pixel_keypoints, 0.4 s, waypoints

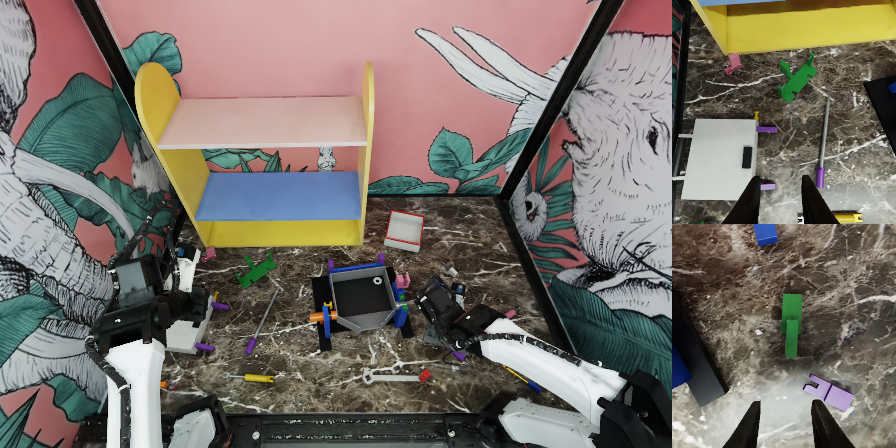R 266 268 827, 16 28 95, 94 25 -23, 34. L -298 152 729, 6 -1 100, 100 8 -6, 28. Camera 878, 0 -64 -77

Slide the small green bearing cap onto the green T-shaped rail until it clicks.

R615663516596647517621661515 L334625500374605500355602500
